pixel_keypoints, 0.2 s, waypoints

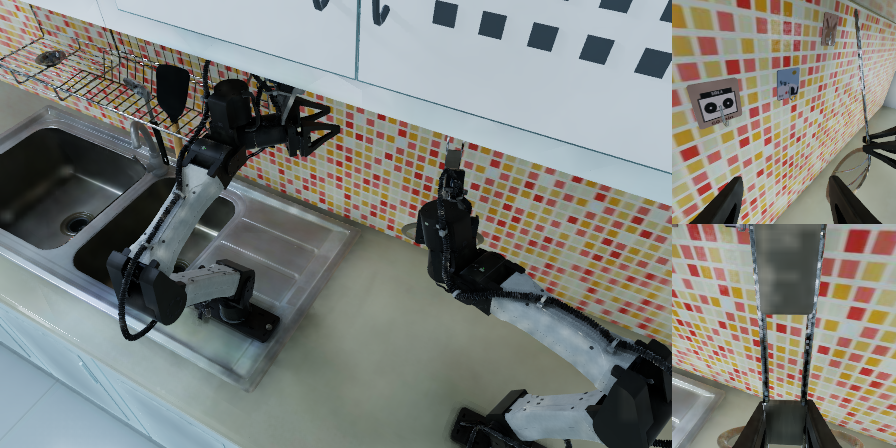R 205 -36 943, 18 -56 81, 98 11 -15, 26. L -13 -194 948, 96 -21 20, 28 70 -65, 61. Camera 994, 0 -67 -74

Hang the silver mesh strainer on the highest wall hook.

R612513492613446478624452484 L430361500499365498487326502
